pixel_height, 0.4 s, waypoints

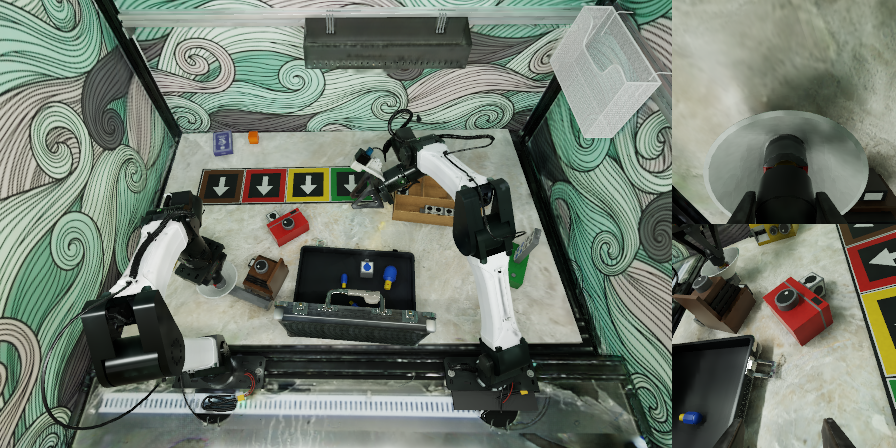R 39 772 544, -86 46 -23, -6 37 93, 42. L -309 801 347, 0 100 0, 41 0 91, 32. Camera 888, -1 85 52, 100 2 0

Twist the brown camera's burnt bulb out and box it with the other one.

R356199116500500500499 L210271108500500500484
